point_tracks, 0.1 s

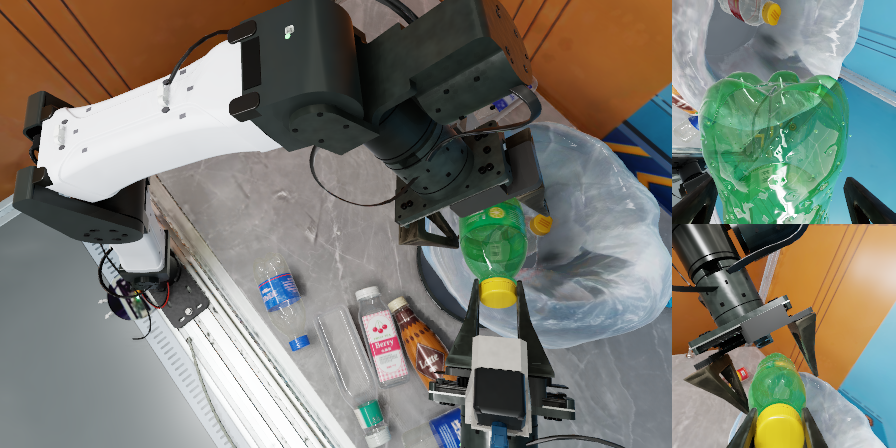R 138 60 366, 9 -96 25, 93 0 -36, 30. L 152 -2 416, 68 49 54, 72 -35 -60, 88. Camera 747, 0 -30 -96
0: (498.0, 449.2, 0.336)
1: (467.0, 293.3, 0.375)
2: (529.7, 296.5, 0.357)
10: (422.1, 150.2, 0.351)
11: (550.5, 201.0, 0.384)
12: (444.5, 240.7, 0.449)

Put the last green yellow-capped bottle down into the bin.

0: (499.7, 449.0, 0.334)
1: (472.1, 292.4, 0.372)
2: (527.9, 295.2, 0.356)
10: (420.0, 148.8, 0.348)
11: (549.9, 200.2, 0.381)
12: (443.3, 240.1, 0.446)
